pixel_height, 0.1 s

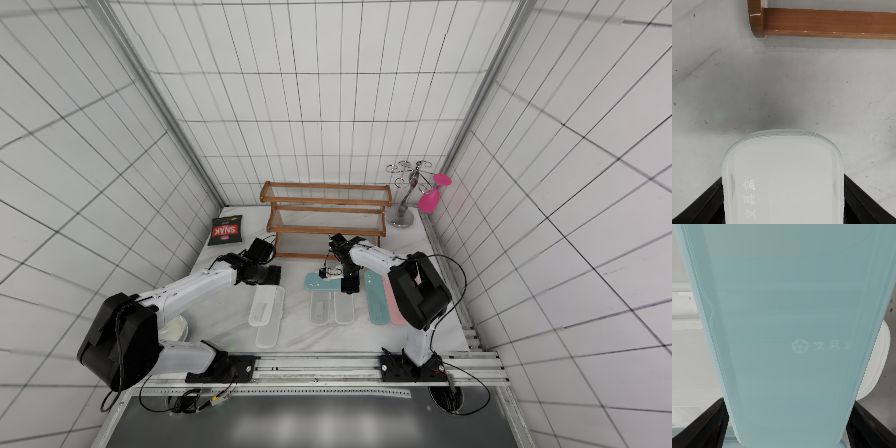R 54 753 335, 1 100 0, 1 0 100, 83. L -261 717 338, 1 95 33, 100 0 -2, 73. Camera 791, 0 76 65, 100 0 0

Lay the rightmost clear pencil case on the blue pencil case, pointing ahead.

R350278078500503500505 L269277073500500500460
